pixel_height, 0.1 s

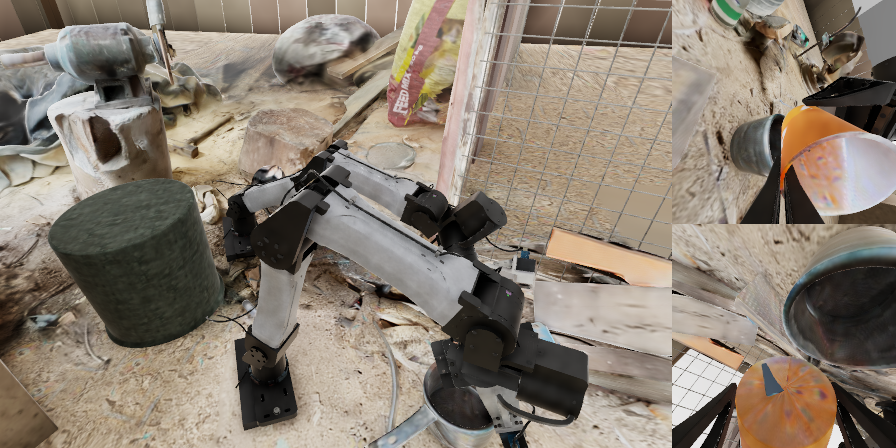R 235 525 371, 38 73 56, -90 43 6, 95. L 247 535 435, 12 40 -91, -46 -79 -40, 5. Camera 695, 0 59 80, 100 0 0

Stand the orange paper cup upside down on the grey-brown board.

R488354171500500500491 L482326159500500500499
